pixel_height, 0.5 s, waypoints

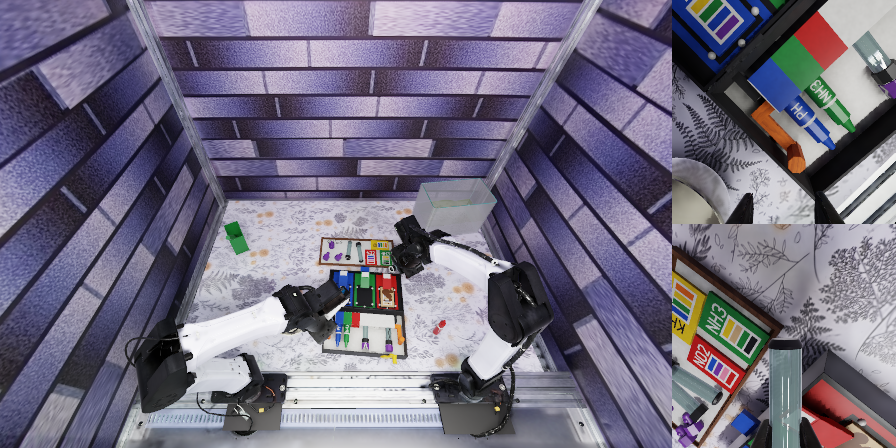R 213 800 489, -14 94 30, 46 33 -82, 16. L -34 786 281, 21 96 19, 67 -1 -74, 37. Camera 886, 0 76 65, 100 0 0

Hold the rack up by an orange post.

R398266086500500500484 L326332083498504504499
